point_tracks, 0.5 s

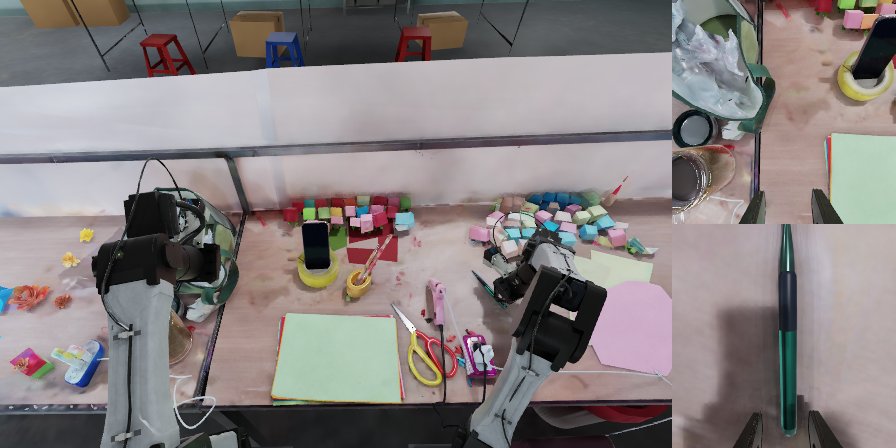R 463 200 916, -4 55 84, 91 -33 26, 30. L -256 78 652, 0 13 99, 100 -2 0, 30. Camera 860, -2 -67 -74
0: (524.6, 278.1, 0.815)
1: (495.1, 299.2, 0.909)
2: (509.0, 292.2, 0.922)
10: (178.6, 262.5, 0.533)
11: (219.8, 262.9, 0.652)
12: (194.7, 263.3, 0.652)

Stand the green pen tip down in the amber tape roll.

0: (520.3, 285.0, 0.837)
1: (491.5, 306.3, 0.928)
2: (504.9, 299.6, 0.942)
10: (178.1, 262.3, 0.531)
11: (219.3, 262.2, 0.650)
12: (194.0, 262.5, 0.650)
